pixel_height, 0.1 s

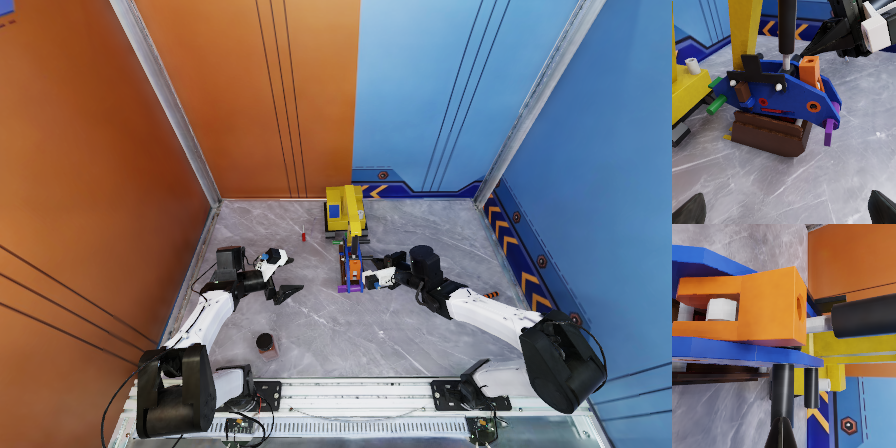R 120 715 461, -65 40 65, -4 -87 50, 0. L -121 697 406, 88 29 36, 38 0 -93, 95. Camera 874, 0 76 65, 100 0 0

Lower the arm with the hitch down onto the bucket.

R378292052461497480500 L294274177500500500499
